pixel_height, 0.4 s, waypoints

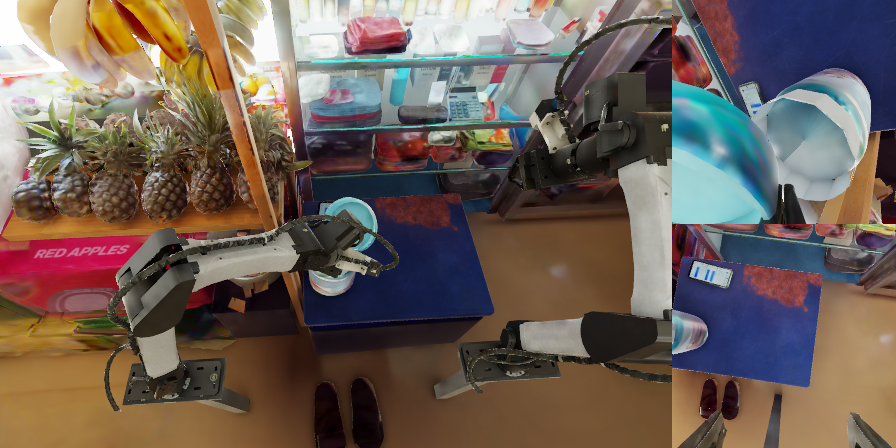R 366 521 433, -10 87 49, 98 0 19, 75. L -1 763 396, 23 85 47, -35 52 -78, 3. Camera 1463, -1 85 53, 100 1 0

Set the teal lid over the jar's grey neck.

R497183942499474509499 L358238738537516472497
